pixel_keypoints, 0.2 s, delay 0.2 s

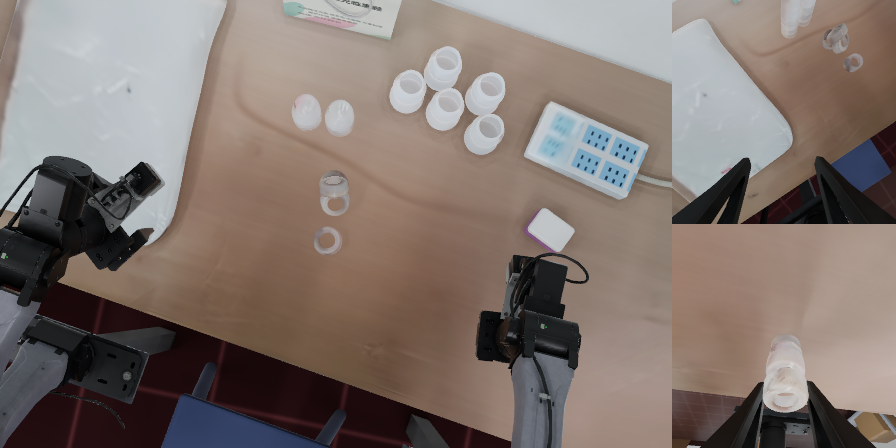R 245 167 1333, 0 13 99, 99 12 -2, 44. L -281 -15 1251, 37 -20 91, 62 78 -8, 69. Camera 1412, 0 -9 -100

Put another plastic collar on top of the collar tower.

R684667501651659501686666502 L241511500316524500275444500
